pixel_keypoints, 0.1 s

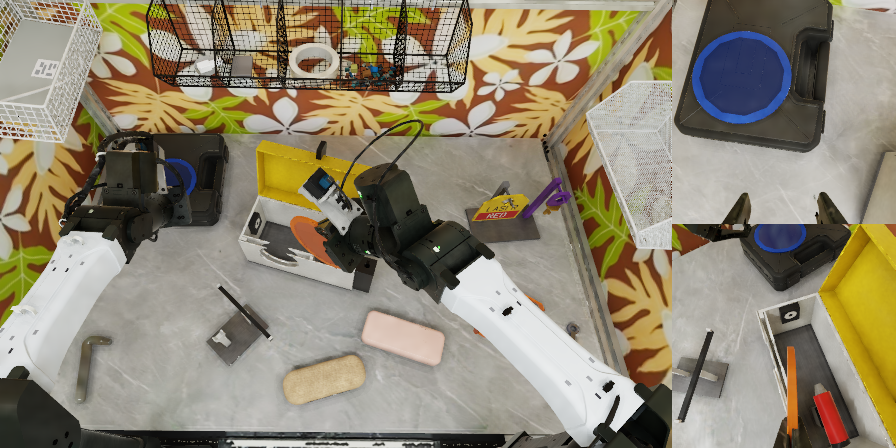R -23 9 646, -65 -7 76, 57 -70 42, 5. L -312 -41 754, -11 -20 97, 99 -14 8, 38. Camera 834, 1 -46 -89

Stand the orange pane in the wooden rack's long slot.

R565529436511504462521494457 L315483500350465499322471500
